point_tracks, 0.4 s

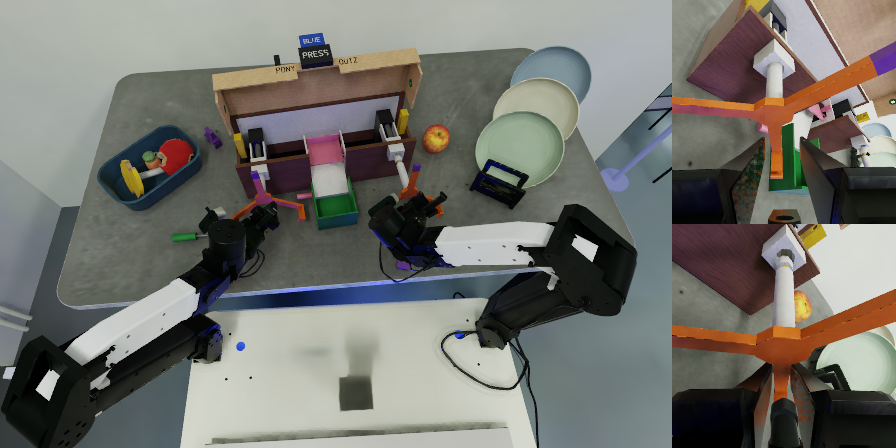R 189 -62 850, 28 -61 74, 62 -48 -62, 14. L -147 -32 815, 30 -61 73, 62 -46 -63, 31. Camera 819, -1 -47 -88
0: (411.8, 229.2, 0.761)
1: (412.9, 200.8, 0.861)
2: (424.1, 193.1, 0.840)
10: (243.3, 245.0, 0.727)
11: (275.3, 203.8, 0.799)
12: (263.6, 214.9, 0.831)

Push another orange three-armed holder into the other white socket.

0: (411.8, 229.2, 0.761)
1: (415.1, 199.2, 0.857)
2: (421.7, 194.7, 0.844)
10: (241.5, 248.8, 0.723)
11: (273.4, 207.5, 0.797)
12: (261.6, 218.9, 0.829)
